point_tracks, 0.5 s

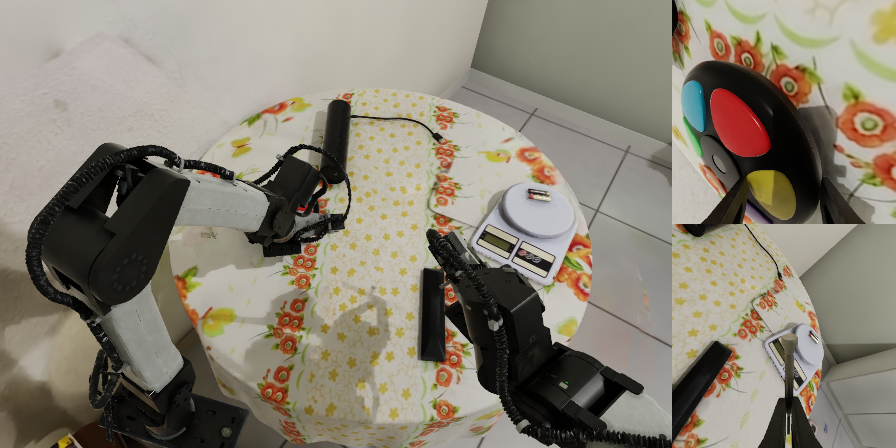R 207 66 614, 18 -46 87, 73 -53 -43, 5. L -105 13 859, -8 10 99, 11 99 -9, 53. Camera 712, 0 -62 -78
0: (497.2, 329.2, 0.510)
1: (478.0, 275.8, 0.619)
2: (493.5, 267.2, 0.609)
10: (278.5, 224.8, 0.740)
11: (283.6, 249.3, 0.856)
12: (280.0, 211.9, 0.862)

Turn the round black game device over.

0: (497.2, 329.2, 0.510)
1: (479.4, 275.0, 0.618)
2: (492.1, 268.0, 0.610)
10: (271.5, 204.6, 0.690)
11: (283.2, 229.9, 0.806)
12: (277.5, 199.1, 0.812)
